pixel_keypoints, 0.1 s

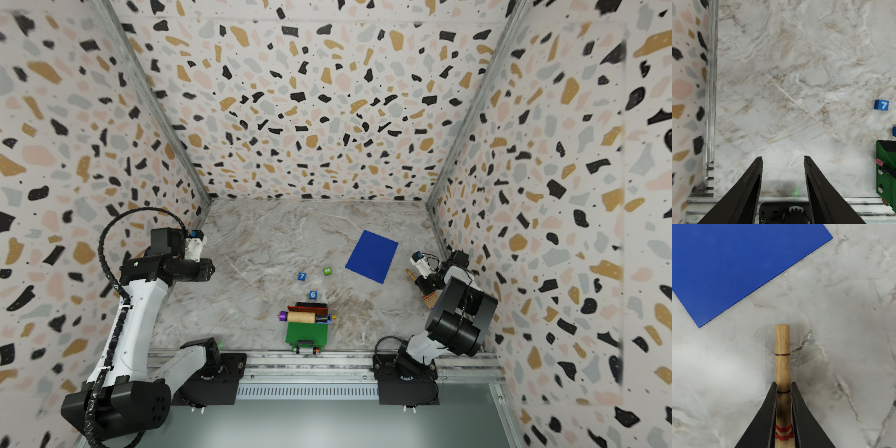R 321 225 914, -25 24 94, 87 -37 33, 14. L -411 145 740, -3 19 98, 100 1 3, 43. Camera 872, 4 -64 -76

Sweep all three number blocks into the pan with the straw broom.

R601587495577589497581586493 L348568500383568500360568500
